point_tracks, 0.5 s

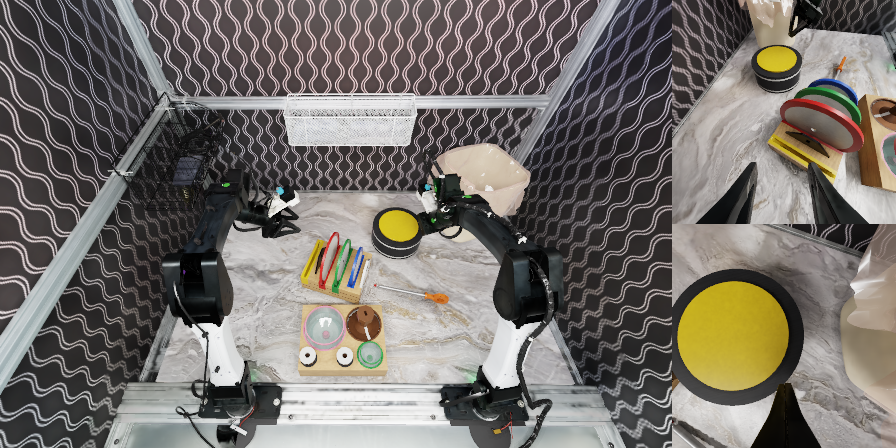R 285 3 956, -12 18 98, 95 -26 16, 0. L -118 -1 857, 80 22 56, 23 75 -62, 44. Camera 870, -1 -63 -77
0: (442.9, 217.2, 0.838)
1: (422.5, 225.7, 0.954)
2: (428.1, 224.0, 0.957)
10: (254.6, 213.6, 0.790)
11: (296.2, 232.3, 0.837)
12: (293.1, 215.4, 0.877)

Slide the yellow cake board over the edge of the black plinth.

0: (441.6, 218.2, 0.855)
1: (421.2, 226.0, 0.970)
2: (426.8, 224.5, 0.974)
10: (254.5, 213.6, 0.790)
11: (296.2, 232.4, 0.836)
12: (293.0, 215.3, 0.877)
